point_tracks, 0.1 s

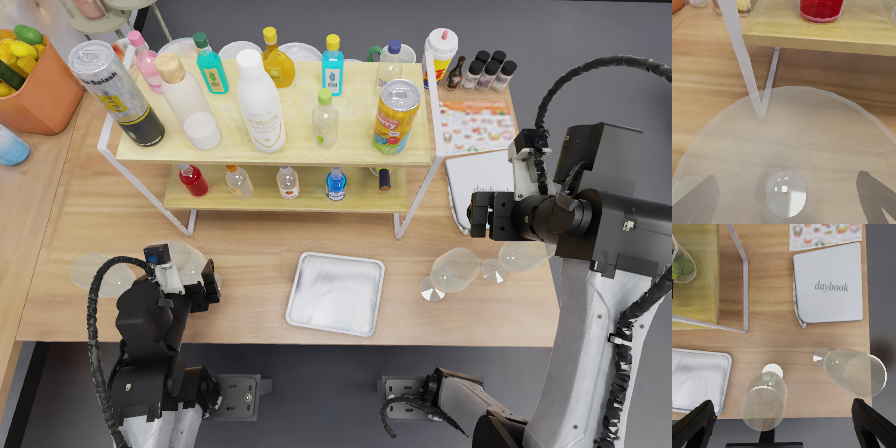R 257 -17 562, 1 -9 100, 100 0 -1, 93. L -290 85 699, -12 -57 81, 99 -12 7, 93. Camera 828, 2 -38 -93
0: (546.4, 218.9, 0.443)
1: (465.6, 212.8, 0.563)
2: (539.1, 213.1, 0.562)
10: (169.7, 317.0, 0.602)
11: (215.0, 264.6, 0.703)
12: (155.0, 272.1, 0.695)

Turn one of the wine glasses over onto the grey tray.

10: (170.0, 317.1, 0.603)
11: (215.4, 265.0, 0.705)
12: (155.5, 272.3, 0.697)
